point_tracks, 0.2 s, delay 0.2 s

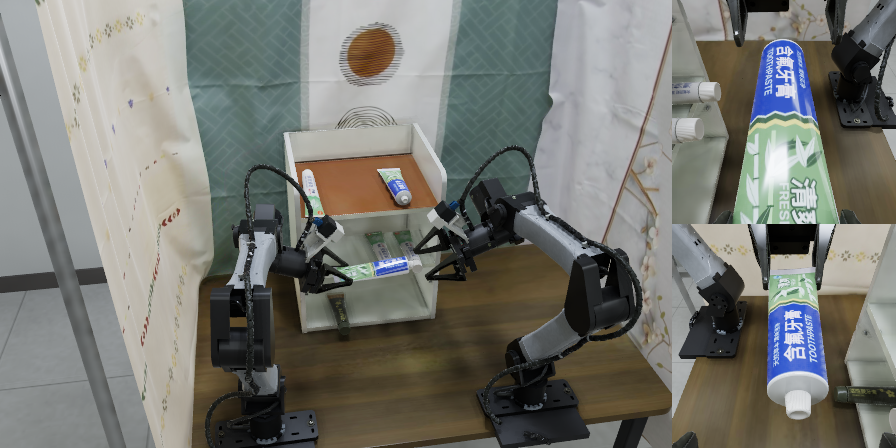R 181 78 1317, -91 40 8, -16 -53 83, 87. L 17 100 1305, 92 22 31, 15 53 -84, 49. Camera 1061, -1 -83 -55
0: (480.3, 238.7, 1.307)
1: (432.7, 278.2, 1.272)
2: (418.2, 247.6, 1.362)
10: (287.7, 261.3, 1.268)
11: (347.2, 284.1, 1.276)
12: (341.6, 263.7, 1.334)

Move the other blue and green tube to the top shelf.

0: (470.6, 238.8, 1.310)
1: (421.4, 277.5, 1.279)
2: (409.3, 245.9, 1.367)
10: (295.2, 258.1, 1.273)
11: (352.3, 274.1, 1.301)
12: (349.9, 266.4, 1.323)
